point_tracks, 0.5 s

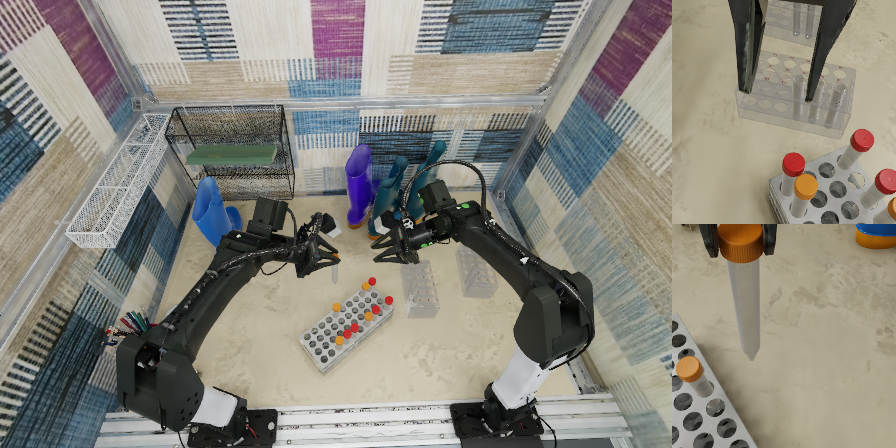R 102 69 784, -86 37 35, -8 -77 63, 35. L -5 75 745, 85 18 50, 23 73 -64, 20. Camera 887, -1 -63 -78
0: (424.2, 234.5, 0.742)
1: (379.2, 261.6, 0.766)
2: (375.7, 243.2, 0.801)
10: (286.2, 249.1, 0.684)
11: (335.7, 263.1, 0.732)
12: (331.9, 249.5, 0.758)

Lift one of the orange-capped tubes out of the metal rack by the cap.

0: (413.9, 230.6, 0.744)
1: (371.2, 261.6, 0.757)
2: (365.3, 243.1, 0.792)
10: (287.5, 243.6, 0.683)
11: (337.1, 256.4, 0.732)
12: (333.5, 243.8, 0.755)
